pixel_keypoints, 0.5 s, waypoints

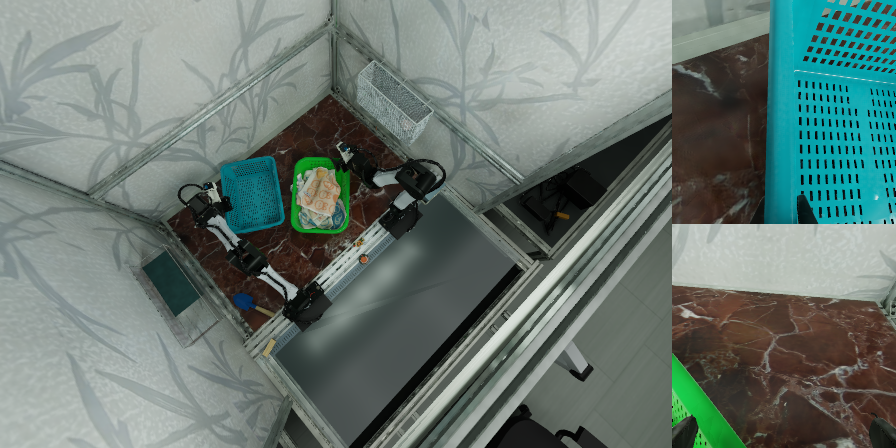R 15 -338 1289, -60 -63 48, 75 -66 7, 92. L -509 -116 1267, 3 -49 87, 94 -28 -20, 12. Camera 1302, 0 -24 -97

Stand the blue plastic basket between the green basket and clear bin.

R519414500 L381479495393460495390462493
